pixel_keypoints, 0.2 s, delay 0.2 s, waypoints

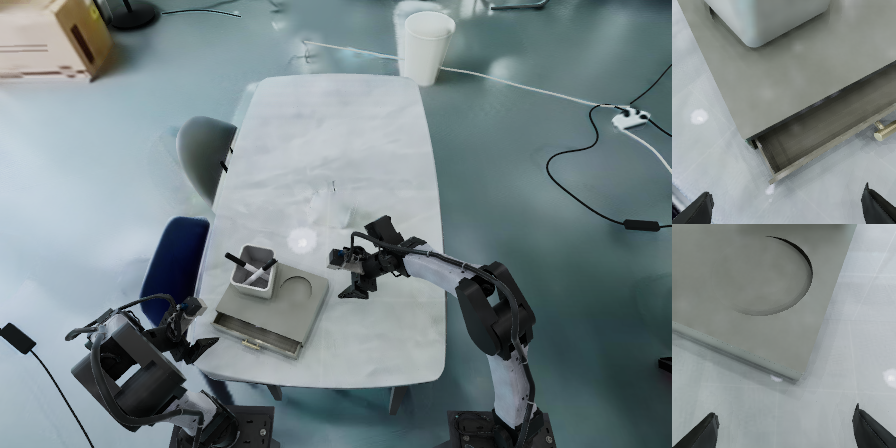R 15 148 1015, -72 40 56, -3 -82 57, 78. L -321 252 951, 59 -3 80, 64 62 -45, 83. Camera 981, -2 -56 -83

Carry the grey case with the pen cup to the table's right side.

R538561503502609501500562496 L325671503381672503362628498
